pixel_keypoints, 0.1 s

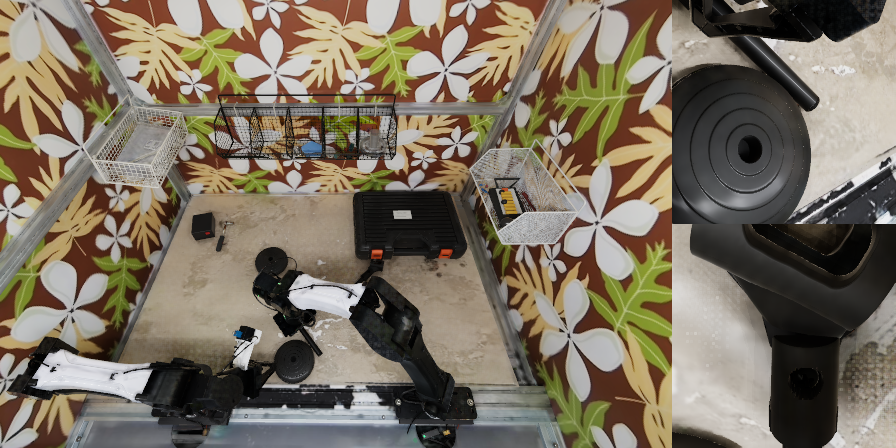R -112 298 848, -2 63 78, 78 -47 41, 30. L -159 361 733, 65 7 75, 76 -14 -64, 0. Camera 889, -2 -62 -79

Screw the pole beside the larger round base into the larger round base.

R460635528457668524473649526 L393738500
